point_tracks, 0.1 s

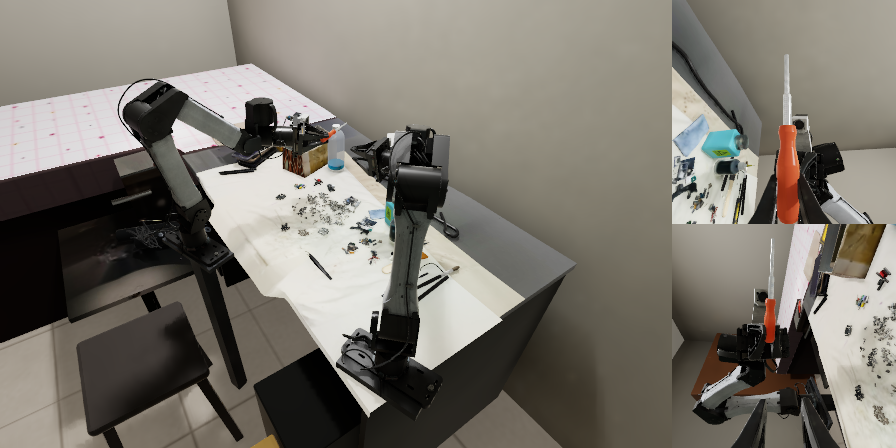R 54 -188 1008, -79 -30 54, 17 74 65, 28. L -33 -244 1064, 99 2 10, 8 -69 -72, 15. Camera 717, 0 -78 -63
0: (395.1, 163.3, 0.943)
1: (354.9, 146.3, 0.992)
2: (357.4, 161.5, 1.023)
10: (281.6, 136.4, 1.051)
11: (324.7, 132.7, 1.051)
12: (323.9, 143.3, 1.076)

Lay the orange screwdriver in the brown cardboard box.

0: (397.0, 165.2, 0.928)
1: (354.0, 153.3, 0.979)
2: (358.4, 168.4, 1.010)
10: (278.2, 130.9, 1.068)
11: (320.2, 136.0, 1.081)
12: (318.9, 141.4, 1.096)
